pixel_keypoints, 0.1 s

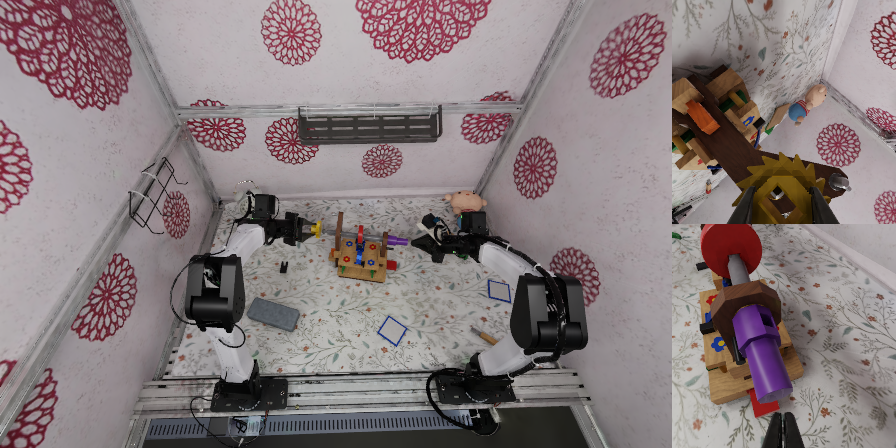R 254 62 890, -76 1 65, 47 -68 56, 0. L -78 17 925, 79 2 61, 10 -99 -9, 30. Camera 891, -1 -64 -77

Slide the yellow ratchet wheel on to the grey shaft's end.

R617531500578532500580525500 L445508509477504510477514506
